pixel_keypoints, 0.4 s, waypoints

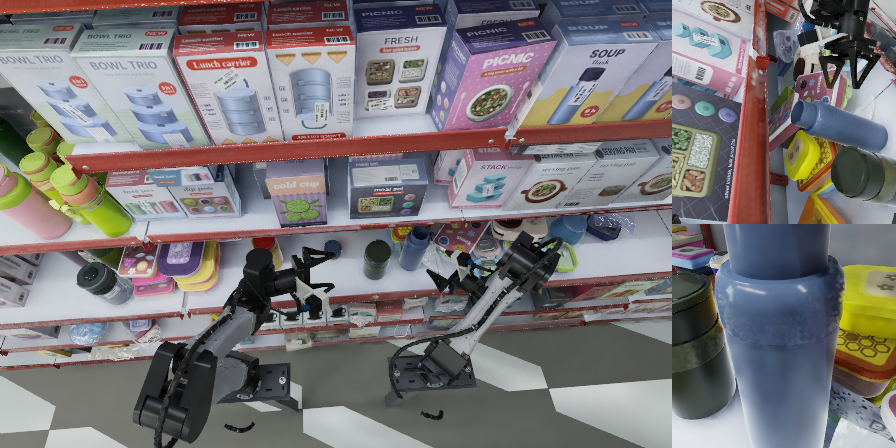R 324 121 1132, -68 -51 52, 72 -60 35, 92. L -15 116 889, 93 -17 32, -2 86 52, 93. Camera 1181, -2 -50 -87

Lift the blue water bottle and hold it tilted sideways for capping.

R636589493590573488614535491 L447587500494596500494542500
